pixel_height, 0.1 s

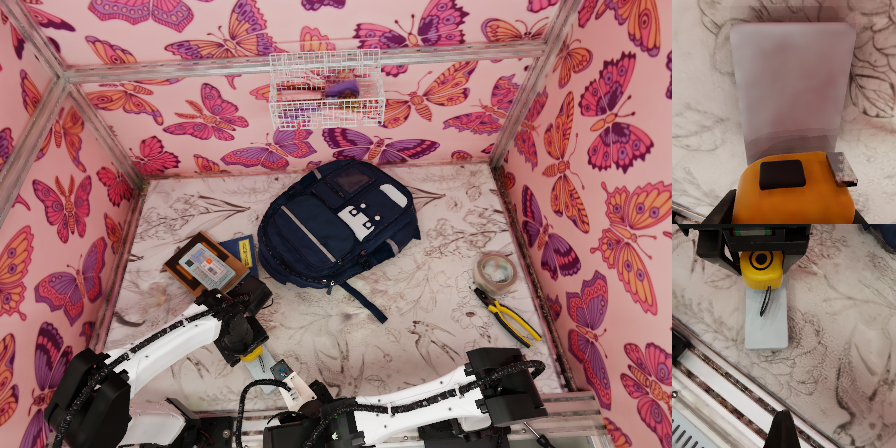R -102 852 140, -40 77 50, 79 1 62, 0. L -232 931 256, -1 100 -1, 77 1 64, 55. Camera 983, -2 84 54, 100 3 0

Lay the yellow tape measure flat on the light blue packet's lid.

R297396131500500500500 L250349045501500499494
